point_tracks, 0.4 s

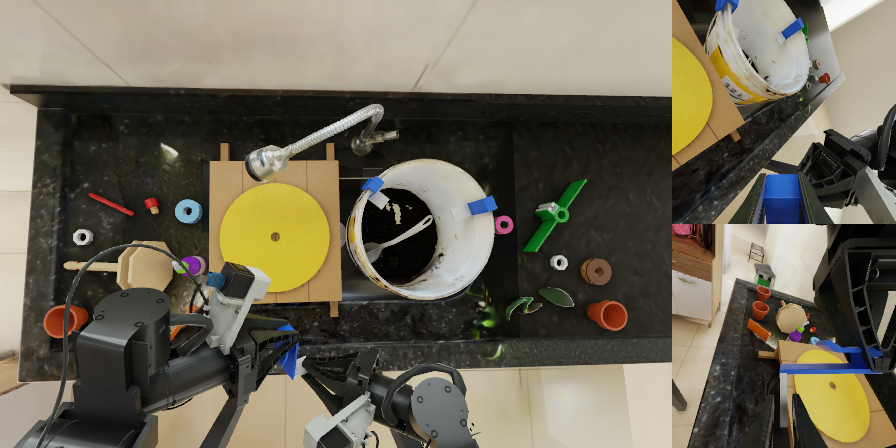R -37 209 460, -92 -23 31, 14 -94 -30, 16. L -67 145 422, 76 -10 64, 63 32 -71, 25. Camera 692, 6 -8 -99
0: (391.5, 402.5, 0.424)
1: (308.9, 379.0, 0.466)
2: (311.7, 358.8, 0.455)
10: (189.8, 368.5, 0.345)
11: (294.9, 343.4, 0.406)
12: (276.9, 324.2, 0.438)

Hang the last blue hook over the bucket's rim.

0: (412.8, 413.2, 0.413)
1: (326.2, 387.5, 0.455)
2: (329.4, 367.6, 0.444)
10: (189.7, 368.7, 0.345)
11: (289.6, 337.8, 0.415)
12: (281.7, 329.4, 0.429)
